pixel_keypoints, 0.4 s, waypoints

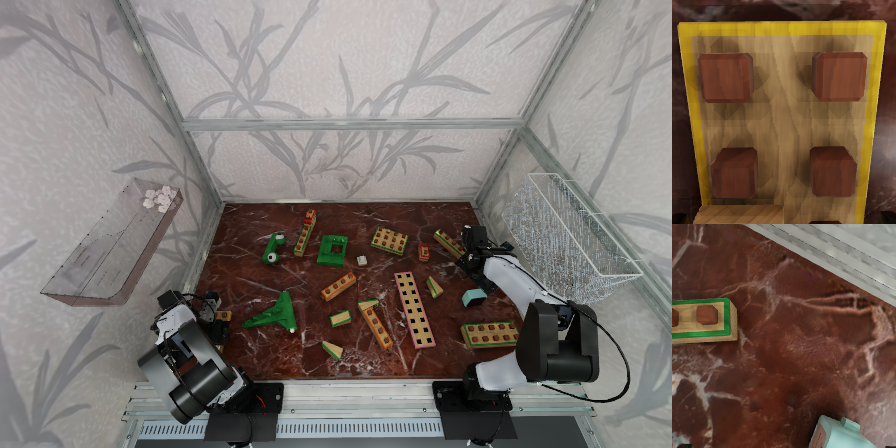R 461 162 872, 50 31 81, 51 65 -56, 84. L -377 347 845, 1 51 86, 100 -1 -1, 82. Camera 886, -1 -64 -77

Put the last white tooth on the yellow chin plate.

R641565500632560497656593504 L357653450395665454358667454
